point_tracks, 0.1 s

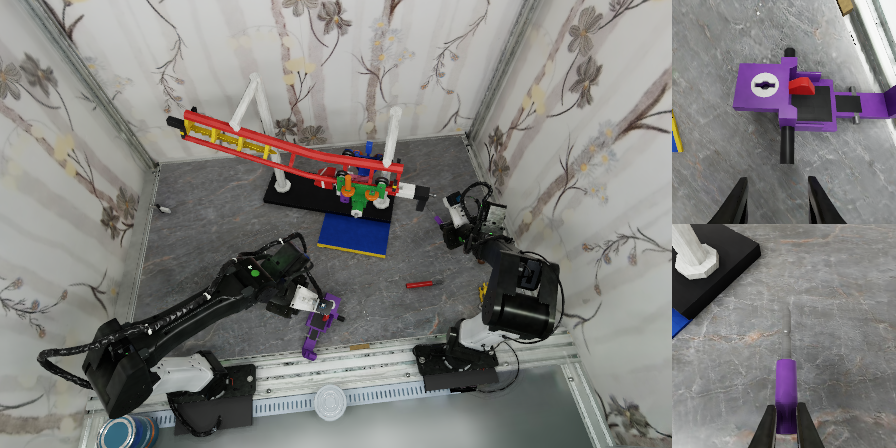R 321 6 1028, -29 -22 93, 91 -37 20, 14. L -87 186 871, 31 37 88, -35 90 -25, 40. Camera 961, -2 -51 -86
0: (472.2, 236.4, 0.916)
1: (440.4, 228.2, 1.024)
2: (450.3, 223.9, 1.031)
10: (279.2, 288.7, 0.766)
11: (296.5, 310.3, 0.864)
12: (305.5, 287.3, 0.879)

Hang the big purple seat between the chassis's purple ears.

0: (472.2, 236.3, 0.916)
1: (442.3, 227.4, 1.025)
2: (448.4, 224.7, 1.030)
10: (277.6, 291.4, 0.769)
11: (293.6, 314.6, 0.864)
12: (303.1, 291.4, 0.882)
